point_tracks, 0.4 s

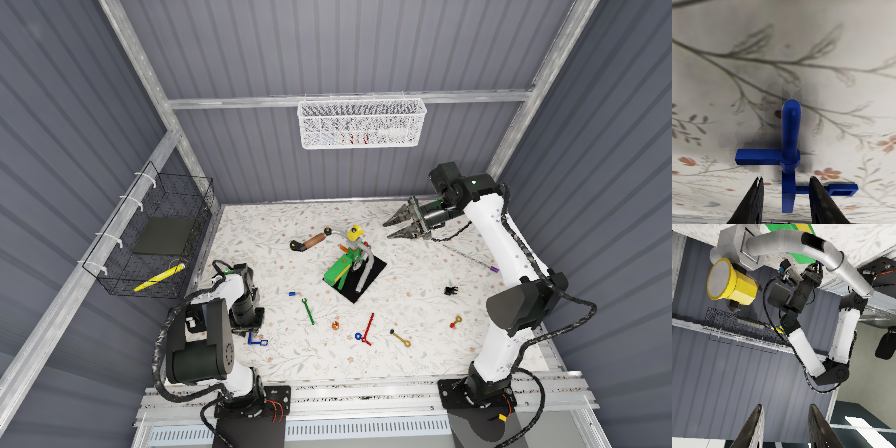R 135 16 706, -90 37 22, 25 88 -41, 32. L -266 339 864, -3 79 61, 100 1 4, 33. Camera 898, -1 -64 -77
0: (436.1, 212.4, 0.680)
1: (386.1, 221.3, 0.717)
2: (392.9, 239.4, 0.696)
10: (243.4, 310.0, 0.791)
11: (258.7, 333.5, 0.865)
12: (241.4, 333.6, 0.863)

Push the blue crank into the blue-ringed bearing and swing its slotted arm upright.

0: (436.1, 212.4, 0.680)
1: (386.1, 221.2, 0.717)
2: (392.9, 239.4, 0.696)
10: (243.1, 309.5, 0.793)
11: (258.7, 332.3, 0.868)
12: (241.8, 332.4, 0.867)
